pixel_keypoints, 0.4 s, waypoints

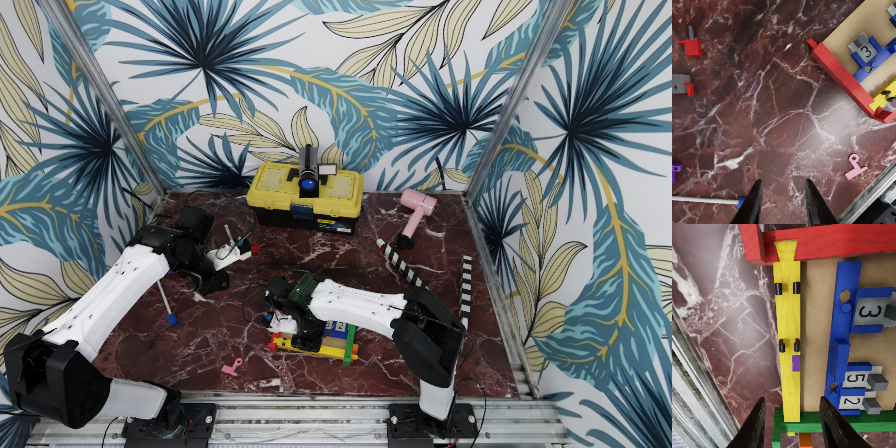R -63 291 813, -3 63 77, 20 -75 63, 36. L -280 142 802, 18 46 87, 60 65 -47, 29. Camera 898, 2 -62 -79

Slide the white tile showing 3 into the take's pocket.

R472651522472691525477663517 L361560500393599498382573502
